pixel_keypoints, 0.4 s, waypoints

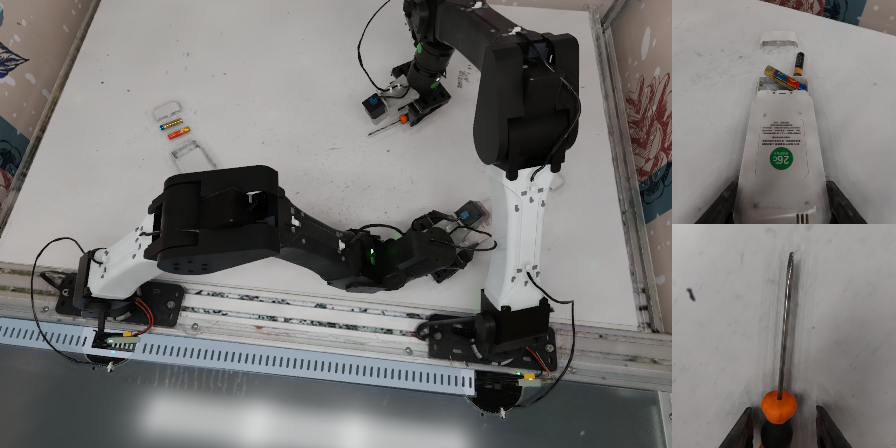R 143 -217 850, -11 39 91, -50 -81 29, 39. L 220 18 756, 76 -28 59, 53 79 -31, 55. Camera 719, 0 -38 -93

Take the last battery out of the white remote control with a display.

R611244412596341417582300427 L581549500636538502614494498
